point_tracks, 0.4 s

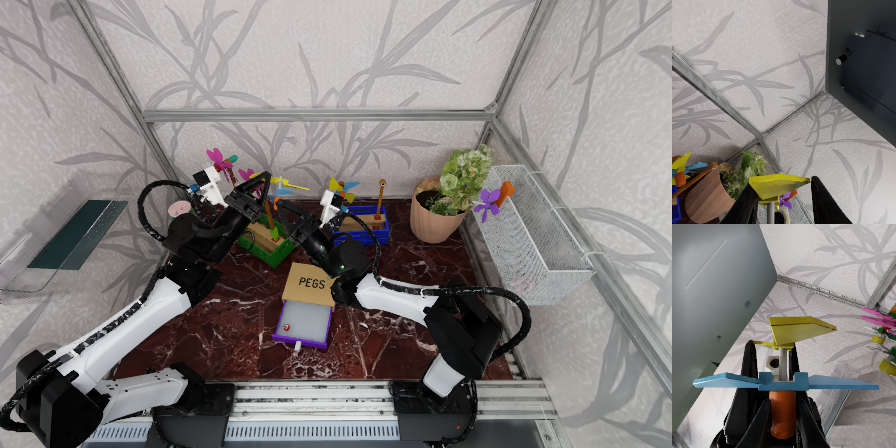R -119 -38 626, -68 -73 -5, -23 14 96, 17. L -152 -93 614, 53 -81 23, 24 -12 -96, 34. Camera 878, 0 -65 -76
0: (318.8, 246.4, 0.632)
1: (281.6, 204.7, 0.609)
2: (280.9, 208.1, 0.644)
10: (230.2, 226.3, 0.586)
11: (264.8, 177.1, 0.588)
12: (264.8, 183.8, 0.640)

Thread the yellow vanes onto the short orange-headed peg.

0: (318.8, 246.4, 0.633)
1: (281.5, 205.5, 0.617)
2: (281.1, 207.4, 0.636)
10: (230.1, 230.3, 0.585)
11: (264.9, 183.2, 0.604)
12: (264.9, 185.6, 0.623)
